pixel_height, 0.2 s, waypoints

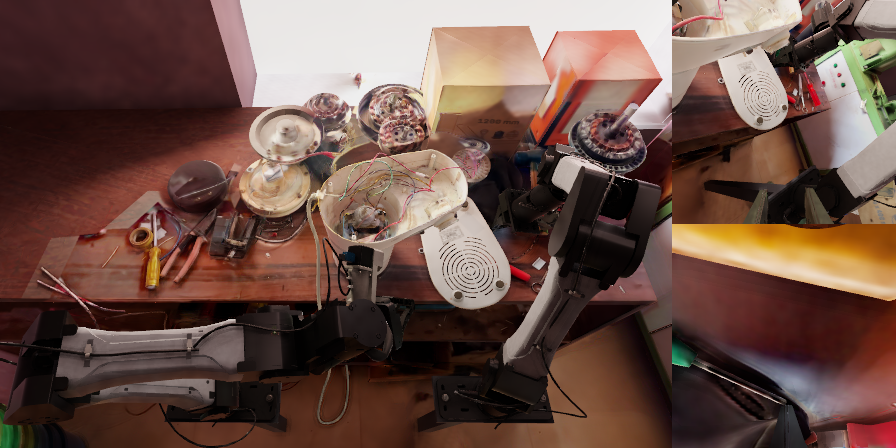R 358 837 466, -31 95 10, 2 11 -99, 0. L 90 626 207, 71 51 49, 69 -66 -30, 27. Camera 858, -2 87 50, 100 2 0

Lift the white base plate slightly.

R497226021500500501500 L402306232500500500499
